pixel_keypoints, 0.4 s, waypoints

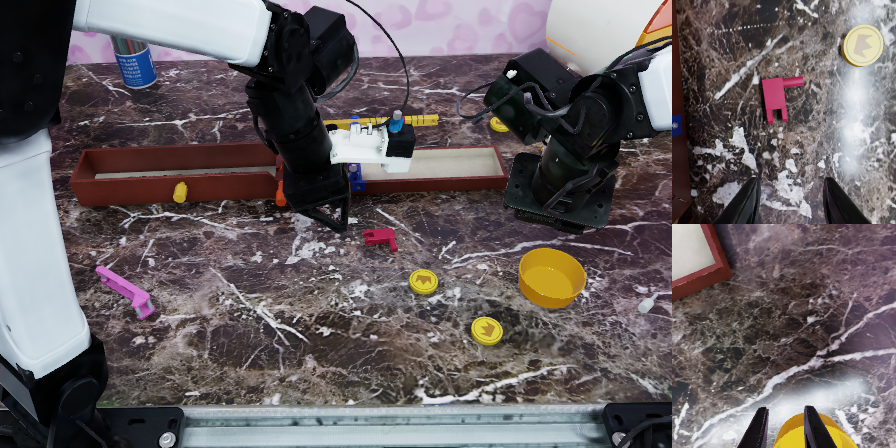R 248 -7 666, 15 35 92, 93 25 -25, 22. L 2 -16 675, 34 66 67, 4 70 -72, 42. Camera 540, -2 -70 -72

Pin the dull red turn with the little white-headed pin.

R792435476738512472779535462 L492372519530508521523452522
